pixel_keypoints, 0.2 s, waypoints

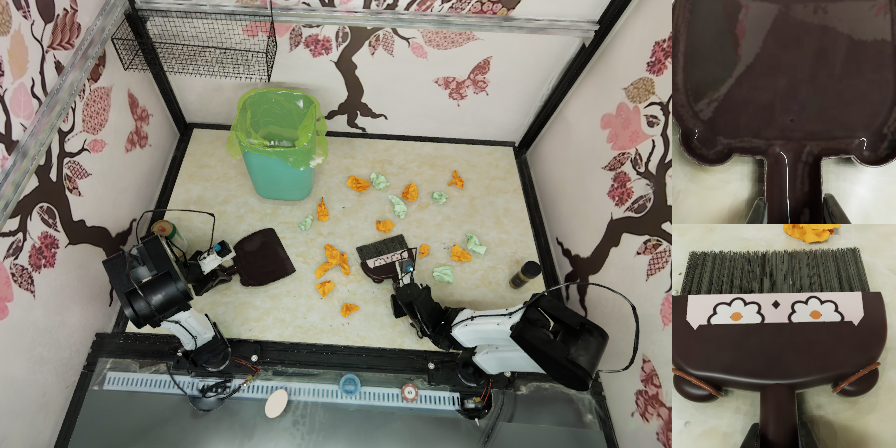R 171 167 1029, -23 -33 92, 96 -25 15, 22. L -303 136 1035, 55 14 82, 48 75 -45, 29. Camera 983, 2 -51 -86

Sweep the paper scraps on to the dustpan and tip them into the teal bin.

R582629500559594501566591498 L351571501390579508388570495
